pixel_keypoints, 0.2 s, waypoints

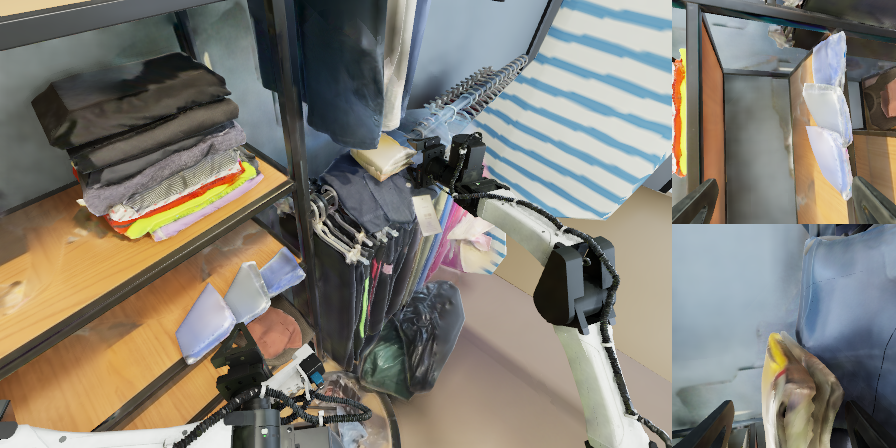R 204 -185 836, -47 -49 73, 11 79 60, 80. L -146 210 528, -23 -51 83, 19 81 55, 94. Camera 727, 0 -66 -75

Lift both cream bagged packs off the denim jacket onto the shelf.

R603425499572376502572422496 L415791500426712502402650497
